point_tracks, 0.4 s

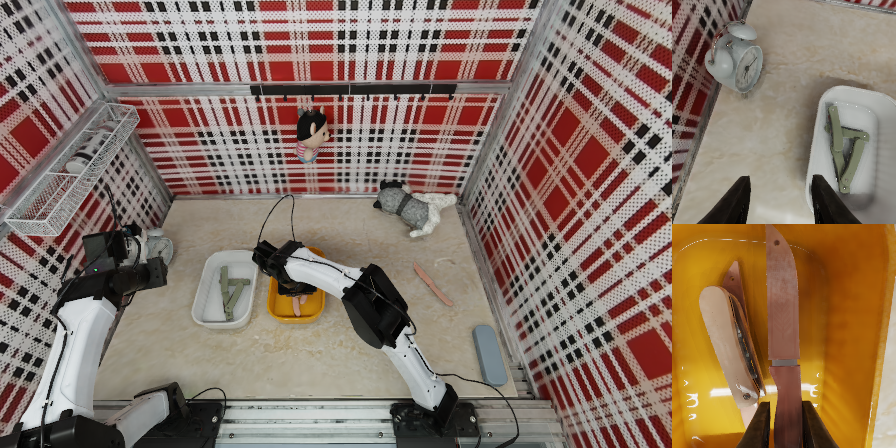R -94 187 930, 13 38 92, 99 -11 -10, 21. L -451 117 783, -13 2 99, 98 -17 13, 42. Camera 902, 0 -64 -77
0: (293.7, 278.6, 0.820)
1: (297.2, 288.2, 0.932)
2: (311.0, 286.9, 0.928)
10: (129.0, 278.7, 0.664)
11: (167.1, 269.0, 0.787)
12: (140.7, 273.7, 0.779)

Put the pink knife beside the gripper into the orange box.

0: (295.3, 280.3, 0.828)
1: (302.1, 289.2, 0.940)
2: (311.4, 288.1, 0.936)
10: (129.0, 278.8, 0.664)
11: (167.3, 269.1, 0.787)
12: (140.7, 273.8, 0.779)
